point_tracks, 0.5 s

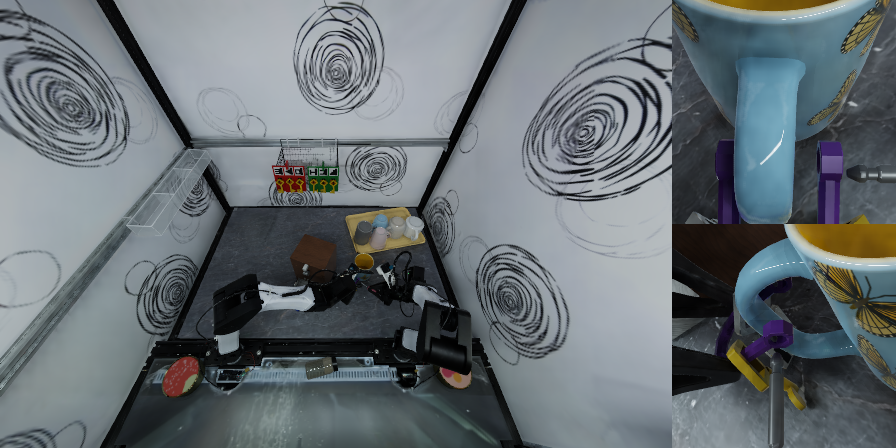R 146 267 840, -83 4 56, 54 -20 81, 13. L 56 254 858, 46 0 89, 78 48 -40, 40. Camera 892, 1 -64 -77
0: (400.9, 293.2, 0.773)
1: (370.0, 290.8, 0.827)
2: (373.2, 287.1, 0.854)
10: (336.4, 293.2, 0.751)
11: (355.3, 288.8, 0.846)
12: (343.8, 280.3, 0.870)

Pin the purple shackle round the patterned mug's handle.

0: (400.7, 292.4, 0.774)
1: (370.5, 289.1, 0.835)
2: (372.5, 286.8, 0.851)
10: (335.7, 291.9, 0.755)
11: (353.2, 286.9, 0.853)
12: (344.0, 280.0, 0.872)
